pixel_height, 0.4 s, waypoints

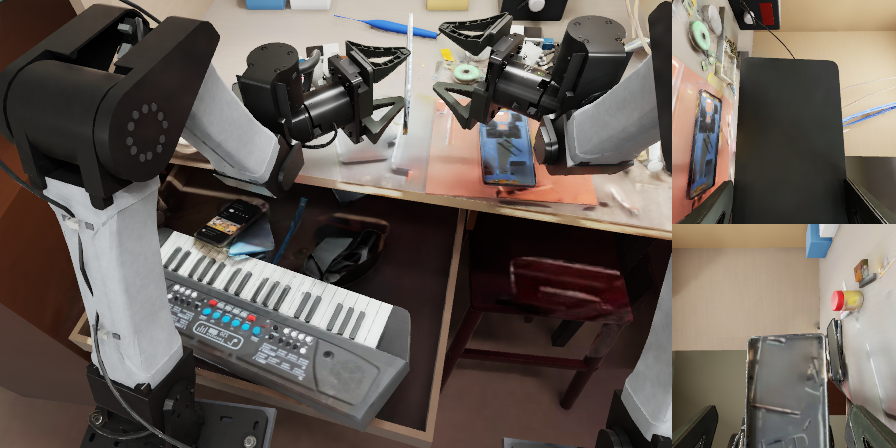R 117 403 552, -77 2 63, 2 100 -1, 91. L 53 406 523, 87 2 49, 2 -100 1, 75. Camera 560, -6 81 58, 100 8 0

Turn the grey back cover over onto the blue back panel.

R440064157498498501501 L402081153498501500489
